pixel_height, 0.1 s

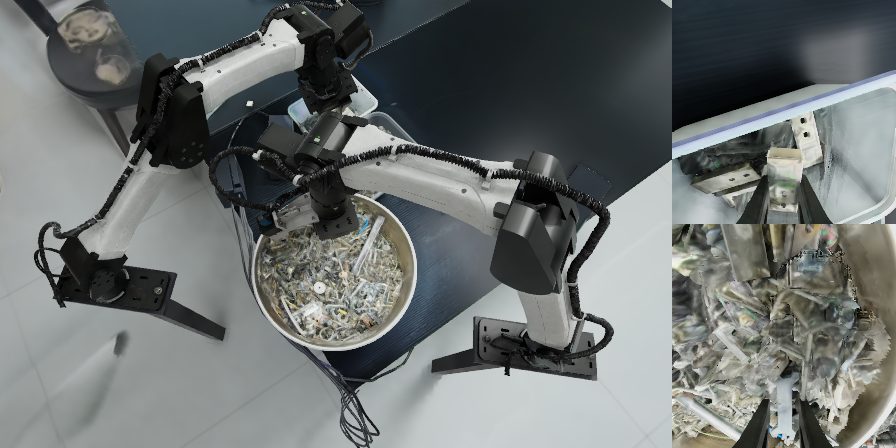R -7 662 265, 1 100 0, -31 0 95, 21. L 1 716 547, 18 97 15, 90 -22 36, 20. Camera 770, 0 93 37, 100 0 0

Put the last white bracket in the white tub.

R332226102499501499499 L336111050499499500513
